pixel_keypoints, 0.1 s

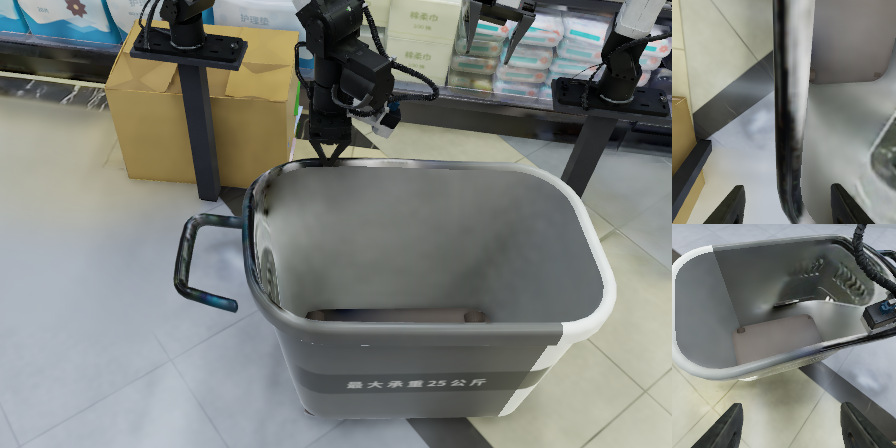R 253 -286 1110, -28 96 -7, -96 -28 4, 62. L -13 -127 1140, -5 69 72, 3 72 -69, 55. Camera 1203, 4 -64 -76

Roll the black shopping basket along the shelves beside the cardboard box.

R676154488680269505631248498 L493336528491440526491401523
